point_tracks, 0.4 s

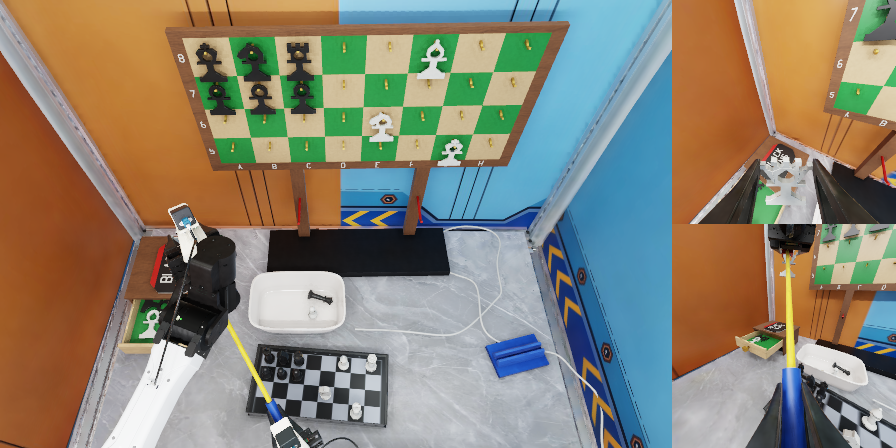R -112 354 858, -52 -69 50, 85 -45 26, 18. L -279 20 854, -53 -55 65, 85 -40 35, 53. Camera 1129, -1 -57 -82
0: (307.2, 475.8, 0.798)
1: (266.8, 419.4, 0.853)
2: (284.9, 408.0, 0.863)
10: (208.6, 274.7, 0.777)
11: (204.8, 226.8, 0.867)
12: (166.9, 242.7, 0.841)

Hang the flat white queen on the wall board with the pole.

0: (307.1, 475.8, 0.798)
1: (271.2, 416.6, 0.856)
2: (280.7, 410.7, 0.861)
10: (204.8, 280.8, 0.753)
11: (198.2, 228.7, 0.837)
12: (162.6, 245.6, 0.815)
